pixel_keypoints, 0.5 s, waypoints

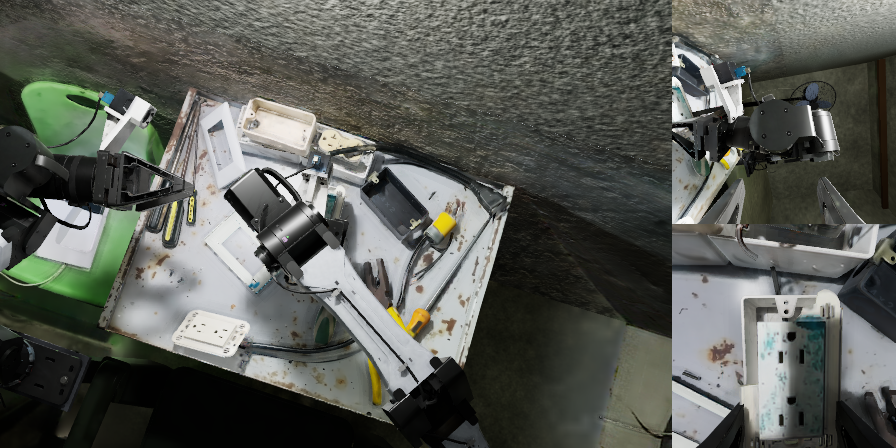R -34 12 1083, 12 -7 99, 97 23 -11, 62. L -194 -46 912, 100 8 -1, 0 -6 -100, 54. Camera 1121, 0 -23 -97

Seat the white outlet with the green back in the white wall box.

R464524490446503493512526490 L249433500338440503351450498
